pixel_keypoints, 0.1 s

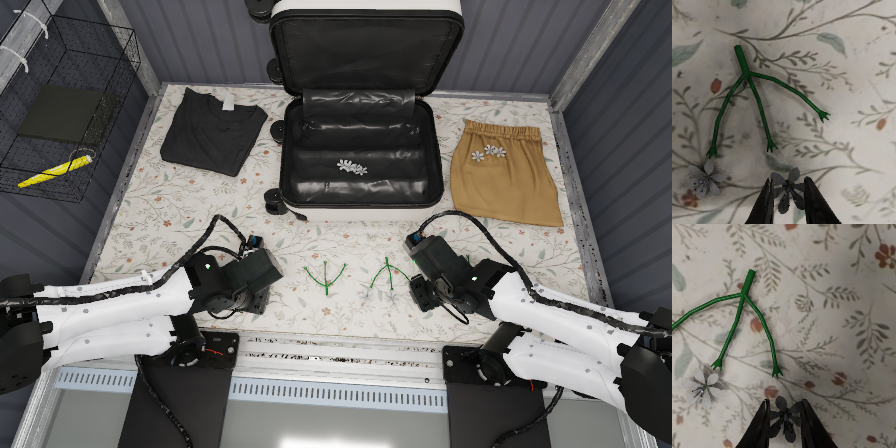R 183 131 869, -16 11 98, 89 -41 20, 21. L -175 148 860, 8 18 98, 98 18 -11, 22. Camera 862, 0 -47 -88

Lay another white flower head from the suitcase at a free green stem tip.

R609597503578598503591587502 L397605504423607505407602504
